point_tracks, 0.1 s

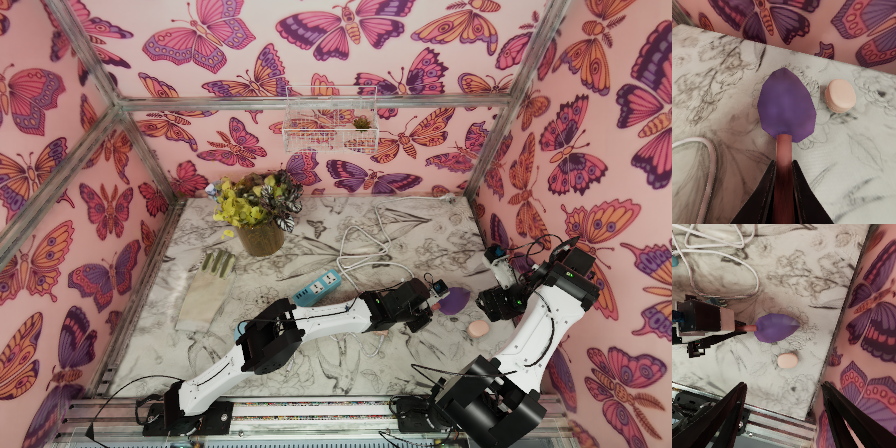R 376 174 738, -9 23 97, 94 -31 16, 78. L 260 241 880, 72 16 68, 39 71 -58, 18. Camera 888, -1 -63 -77
0: (529.6, 297.4, 0.621)
1: (476.7, 304.7, 0.730)
2: (512.0, 290.3, 0.746)
10: (403.9, 310.4, 0.799)
11: (431.9, 315.2, 0.869)
12: (424.3, 303.5, 0.891)

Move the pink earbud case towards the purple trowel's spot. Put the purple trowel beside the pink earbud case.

0: (527.2, 298.6, 0.628)
1: (472.3, 305.3, 0.733)
2: (506.7, 292.1, 0.754)
10: (408.4, 311.6, 0.817)
11: (434.2, 313.4, 0.891)
12: (430.3, 307.3, 0.903)
